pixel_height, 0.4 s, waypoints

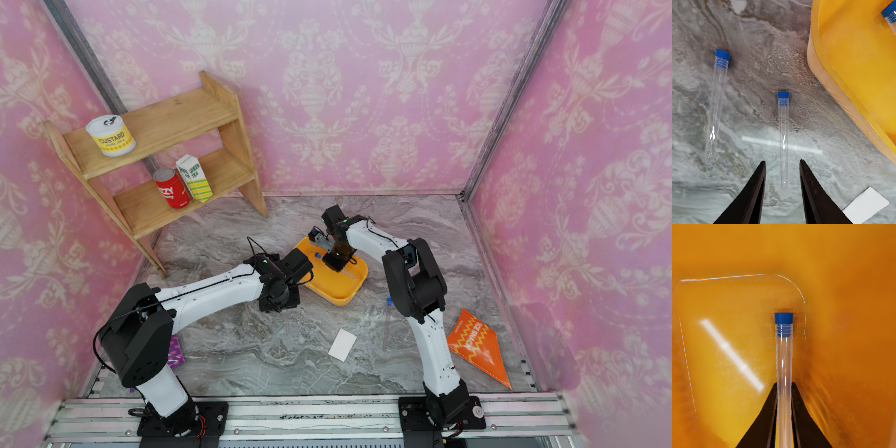R -7 851 530, -21 97 15, 58 0 82, 13. L -152 802 379, -6 96 26, 98 0 21, 35. Camera 870, 0 77 64, 100 0 0

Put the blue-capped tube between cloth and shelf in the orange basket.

R334260052502500504510 L282302068500500500499
